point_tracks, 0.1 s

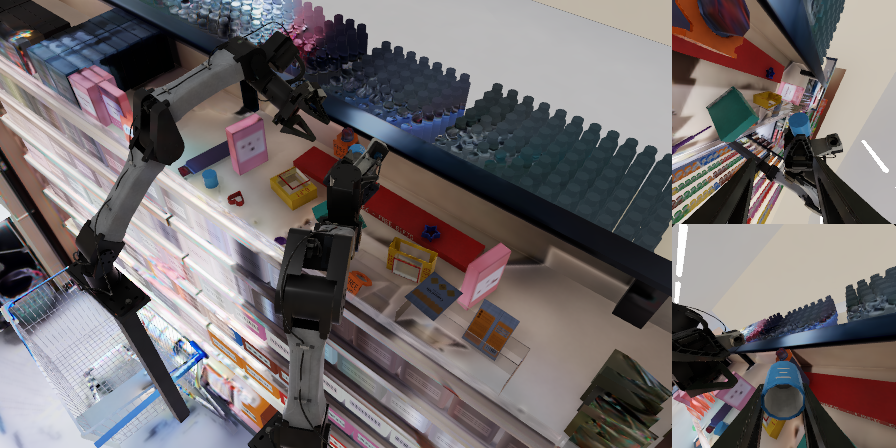R 44 -140 1150, 16 -70 69, 85 46 27, 38. L -40 -214 1188, 75 66 6, 52 -52 -68, 59. Camera 1023, 0 -66 -75
0: (348.4, 196.0, 1.067)
1: (345.2, 152.5, 1.142)
2: (367.6, 165.7, 1.158)
10: (277.4, 91.9, 1.180)
11: (327.0, 116.7, 1.161)
12: (309.4, 139.4, 1.215)

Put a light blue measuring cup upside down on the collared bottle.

0: (343.5, 202.9, 1.094)
1: (341.2, 158.7, 1.166)
2: (361.3, 170.1, 1.181)
10: (280.4, 95.6, 1.191)
11: (329.2, 118.3, 1.164)
12: (312.2, 142.9, 1.212)
